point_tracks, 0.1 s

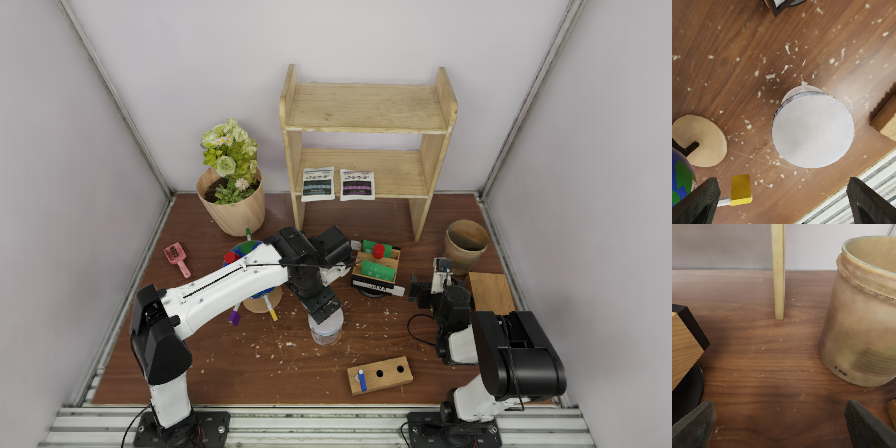R 267 153 940, 0 -48 88, 100 1 0, 93. L -52 178 784, 6 53 84, 63 63 -45, 94. Camera 883, 0 -64 -77
0: (443.0, 308.4, 0.835)
1: (411.0, 278.1, 0.940)
2: (451.2, 278.6, 0.940)
10: (307.0, 279.7, 0.683)
11: (329.2, 318.2, 0.759)
12: (299.8, 282.5, 0.810)

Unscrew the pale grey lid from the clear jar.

10: (312.1, 286.1, 0.690)
11: (331.8, 327.6, 0.758)
12: (301.8, 292.6, 0.812)
